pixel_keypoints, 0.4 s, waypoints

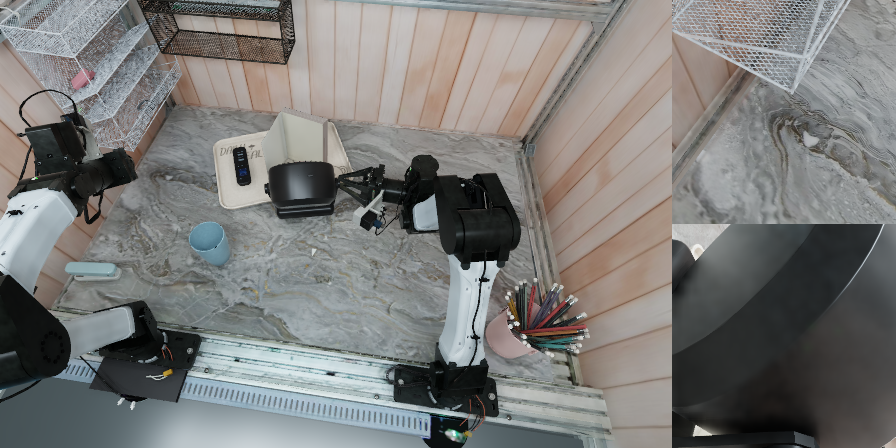R 20 -97 805, -98 -18 12, 1 -61 -79, 24. L -483 -126 744, -23 -32 92, 94 -30 13, 65. Camera 760, 0 -53 -85

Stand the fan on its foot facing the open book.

R555463528506460517507451544 L257431500302406501259423499
